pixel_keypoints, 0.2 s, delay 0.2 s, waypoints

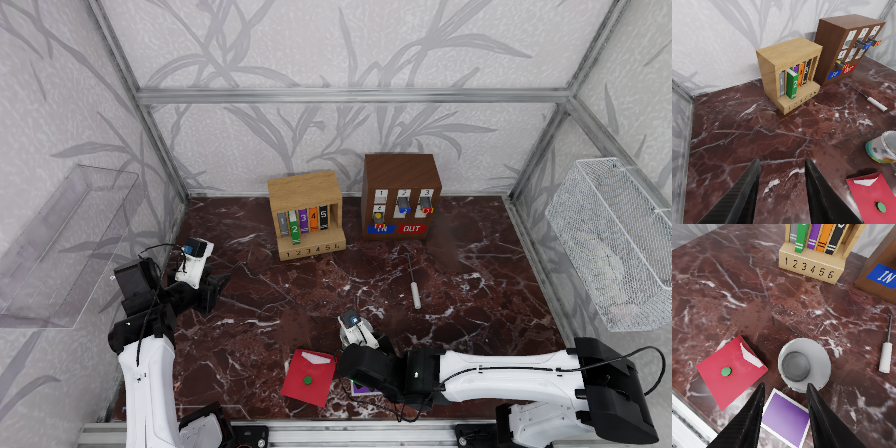R 42 269 772, -35 -5 94, 84 -45 29, 44. L -261 111 765, 37 -28 89, 91 32 -27, 44. Camera 889, 0 -64 -77

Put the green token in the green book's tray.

R526742492486726482512694493 L340614498395584498369567500
